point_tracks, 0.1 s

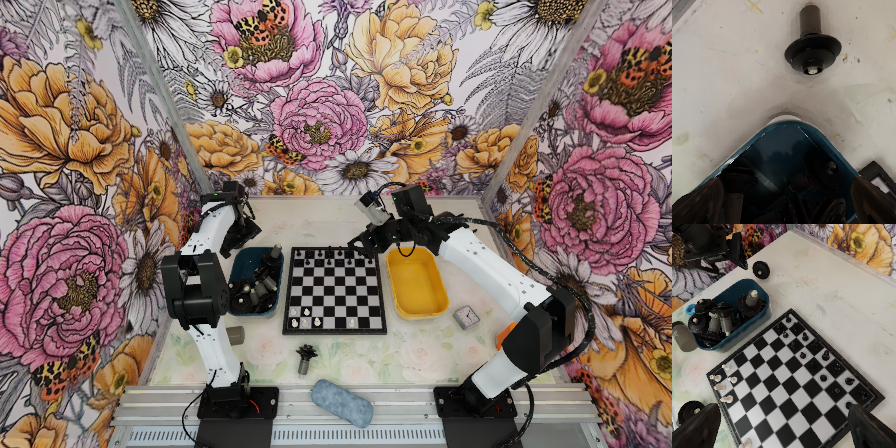R 69 33 790, -69 13 71, 59 -47 66, 91. L -307 67 923, -17 48 86, 66 -59 46, 88. Camera 887, 1 -64 -77
0: (398.5, 231.0, 0.705)
1: (349.8, 246.9, 0.753)
2: (371.7, 226.4, 0.827)
10: (234.2, 227.3, 0.820)
11: (252.6, 234.7, 0.948)
12: (225.0, 256.0, 0.898)

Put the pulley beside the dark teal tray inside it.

0: (398.4, 230.9, 0.705)
1: (349.7, 247.0, 0.753)
2: (371.7, 226.3, 0.827)
10: (238.5, 223.4, 0.844)
11: (251.4, 227.1, 0.975)
12: (224.4, 247.3, 0.924)
